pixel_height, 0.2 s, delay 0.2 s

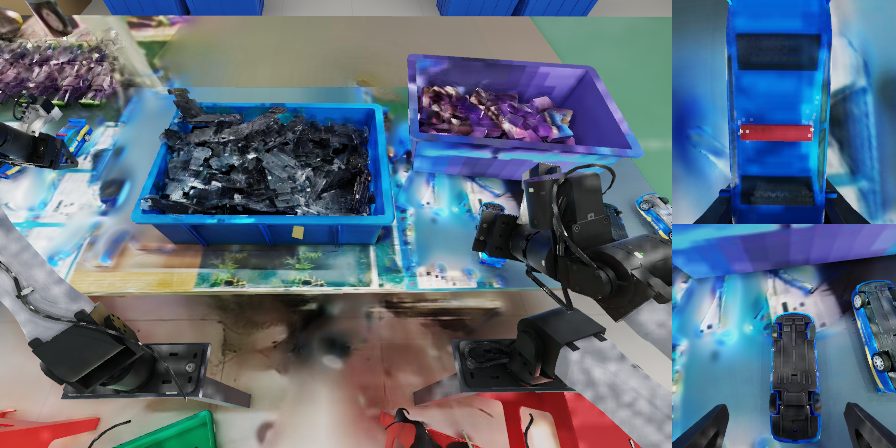R 299 467 290, 13 73 67, 98 3 -22, 85. L -623 534 513, 3 91 42, 99 1 -11, 50. Camera 556, 1 84 54, 100 -1 0

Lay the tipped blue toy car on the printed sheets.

R508230084503499496501 L066172000495499497459
